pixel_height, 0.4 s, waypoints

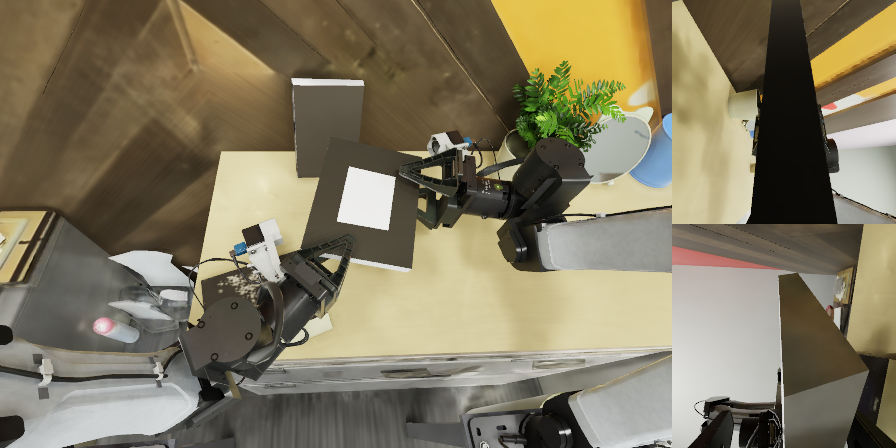R 113 376 296, -99 1 15, 1 100 6, 69. L 30 388 201, 65 -4 76, 0 -100 -6, 20. Camera 558, 3 85 52, 100 -4 0

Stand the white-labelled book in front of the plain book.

R401184182500502500457 L346246170500500500480
